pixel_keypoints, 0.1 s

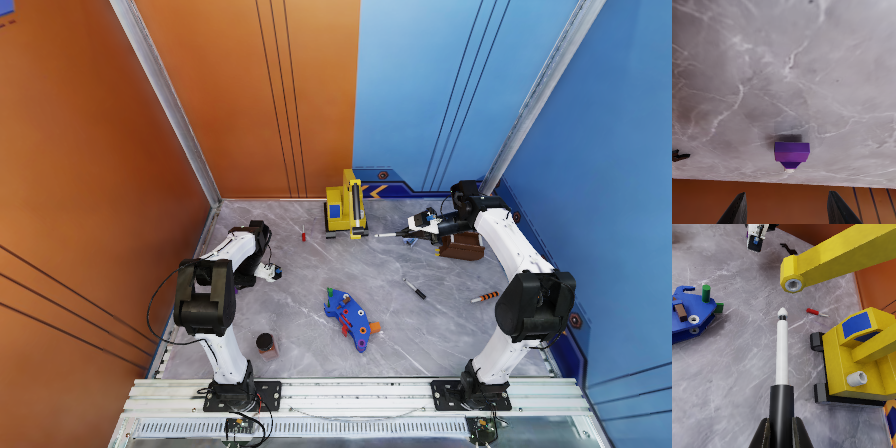R 205 27 804, -84 22 50, -8 -95 29, 14. L -316 187 907, -45 60 66, 12 78 -62, 48. Camera 874, 0 -65 -76

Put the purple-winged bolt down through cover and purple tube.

R612500500571519502569508497 L414557499403598500405574494
